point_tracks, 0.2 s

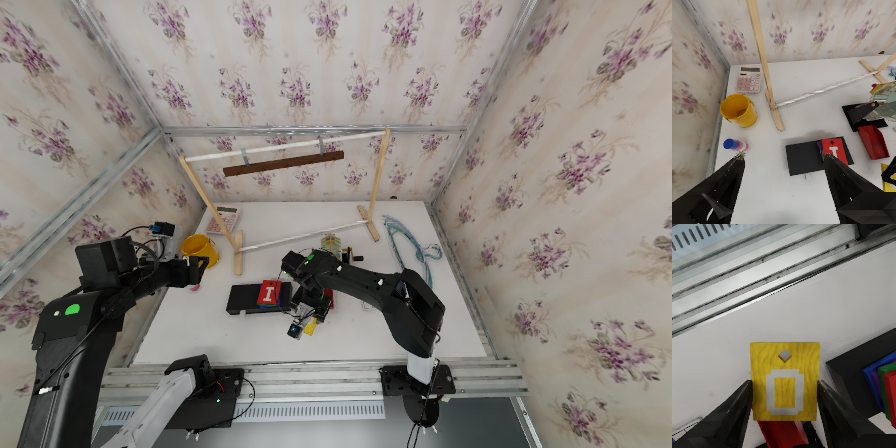R -85 285 675, -18 80 57, -92 -34 18, 63. L -383 94 570, 5 -17 98, 100 6 -4, 82. Camera 791, 1 -64 -77
0: (313.4, 291.8, 0.606)
1: (320.8, 321.5, 0.667)
2: (296.6, 310.3, 0.682)
10: (149.1, 279.2, 0.452)
11: (208.9, 261.1, 0.568)
12: (171.3, 258.5, 0.572)

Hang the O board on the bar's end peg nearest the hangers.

0: (321.7, 283.3, 0.593)
1: (319.7, 310.9, 0.663)
2: (301.3, 295.7, 0.677)
10: (150.1, 278.5, 0.455)
11: (209.5, 261.0, 0.572)
12: (171.8, 258.6, 0.576)
